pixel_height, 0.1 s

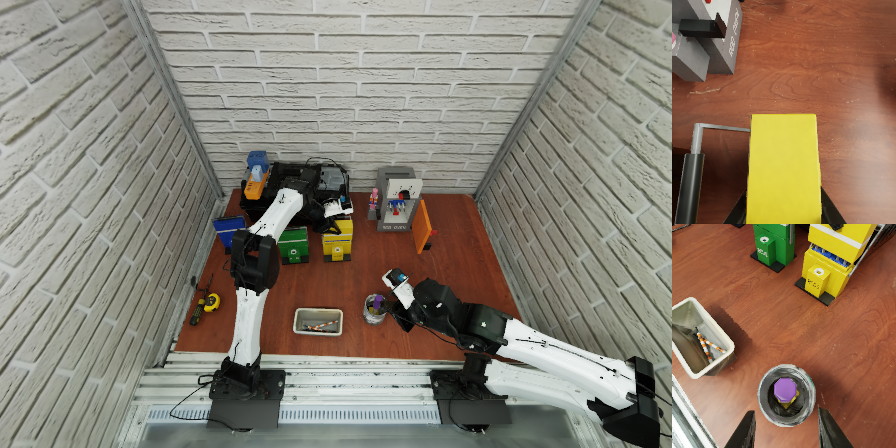R 149 696 293, -54 64 55, 71 0 71, 39. L 8 732 564, 65 76 3, 6 -1 -100, 34. Camera 885, 1 78 62, 100 -1 0

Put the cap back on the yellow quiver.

R390299188500500500499 L337227150501499501466
